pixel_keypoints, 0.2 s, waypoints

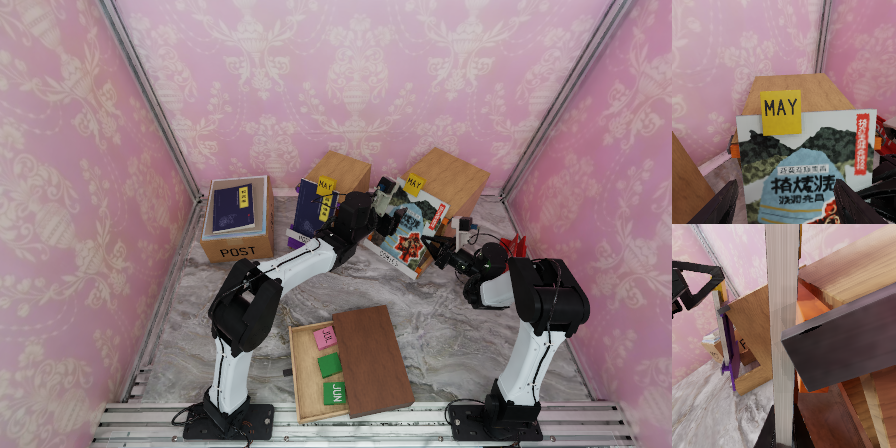R 258 41 929, -74 -51 43, 61 -25 75, 7. L 153 -53 864, 68 -42 60, 71 56 -42, 69. Camera 885, 0 -63 -77

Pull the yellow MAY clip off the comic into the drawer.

R626558502587524506590522499 L536488508577469500548443503
